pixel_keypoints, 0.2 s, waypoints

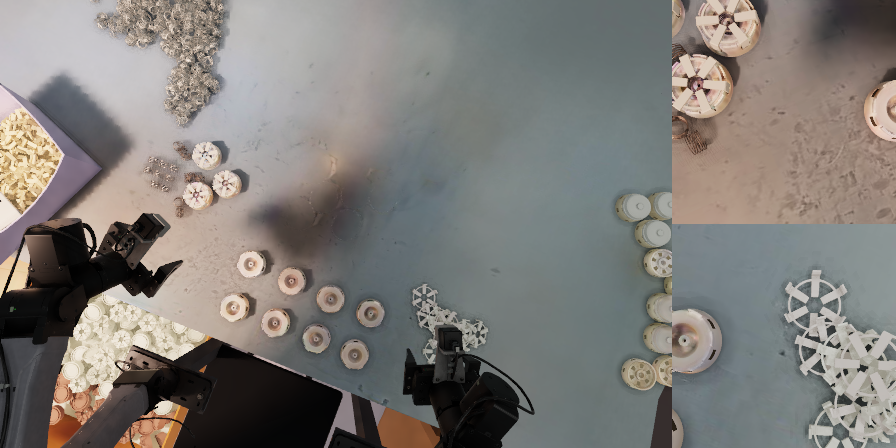R 180 245 720, -3 -38 92, 100 -1 3, 83. L -333 47 727, 37 -27 89, 72 69 -9, 84. Camera 897, 0 -10 -99

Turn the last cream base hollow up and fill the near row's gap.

R634802455582713455636706454 L269573500346566500307506500
